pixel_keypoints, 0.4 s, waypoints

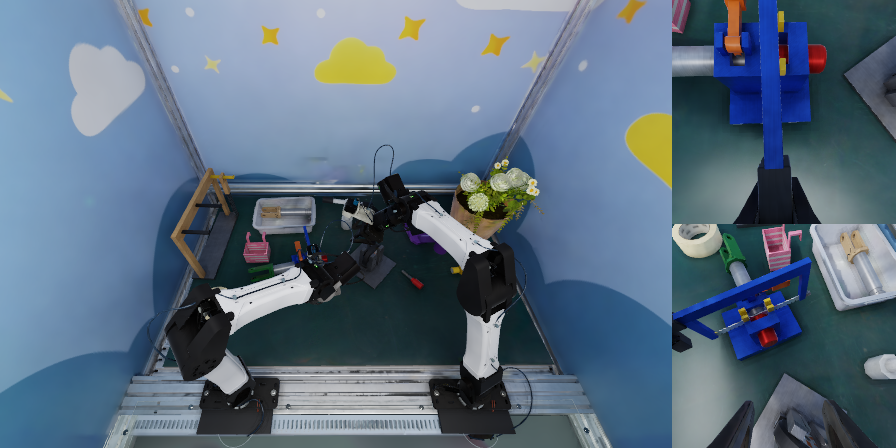R 60 29 867, -69 36 63, 19 -75 64, 47. L -53 183 834, -12 16 98, 97 -20 15, 16. Camera 870, 0 -65 -76

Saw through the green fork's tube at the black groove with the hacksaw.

R550492500517524503520504497 L485590506485585504480587507
